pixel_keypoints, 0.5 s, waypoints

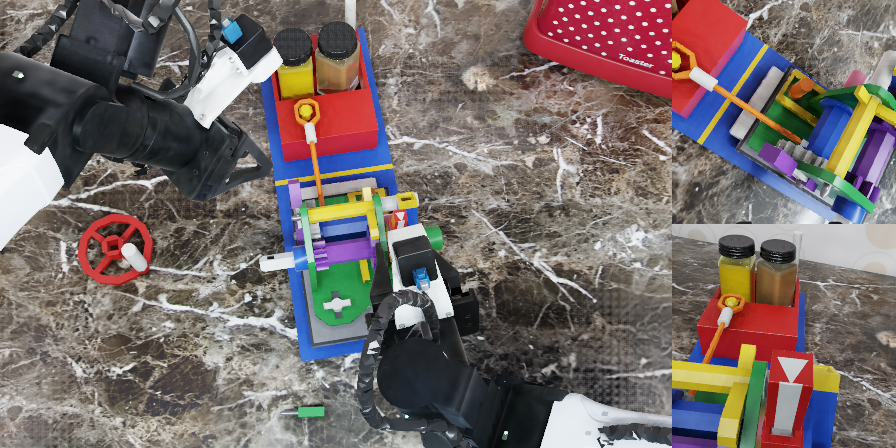R 65 27 757, -18 -79 58, 97 -24 -1, 39. L -82 -63 721, 59 11 80, 61 58 -54, 31. Camera 853, -1 -36 -93

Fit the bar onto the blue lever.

R604738450541562438608547446 L193287568289362591251328575
